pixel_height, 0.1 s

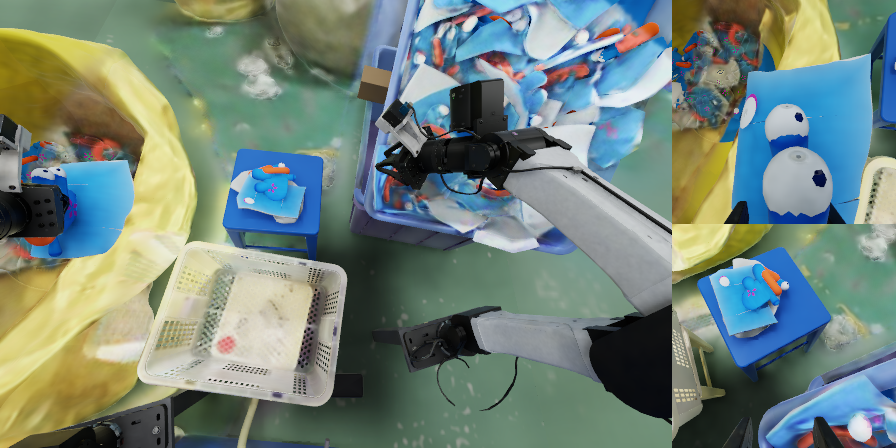R 157 443 326, -57 73 39, 52 -5 85, 36. L -395 414 184, -28 79 55, 96 25 13, 40. Camera 1194, 11 92 38, 99 -12 0

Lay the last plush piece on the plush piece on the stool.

R386164761497490509501 L045201779500500500460
